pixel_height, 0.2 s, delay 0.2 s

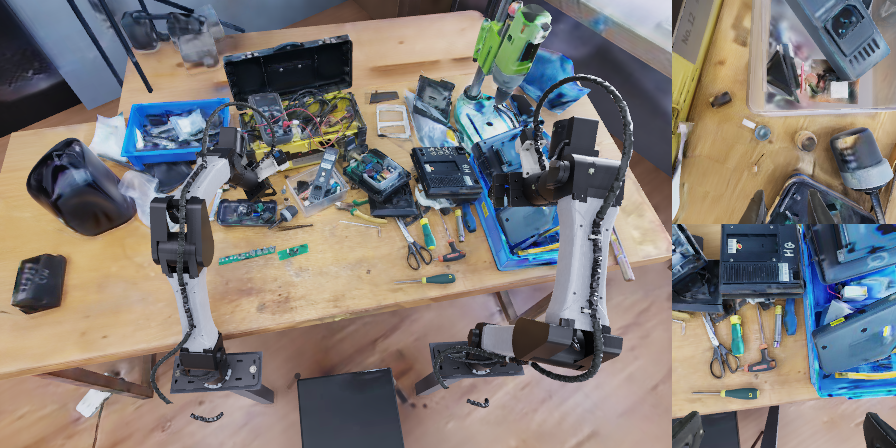R 356 679 437, -3 88 47, 100 1 4, 93. L -197 915 608, 45 86 24, 48 0 -88, 26. Camera 989, -1 88 48, 100 1 0

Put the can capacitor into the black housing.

R514193311 L272194070495505501499
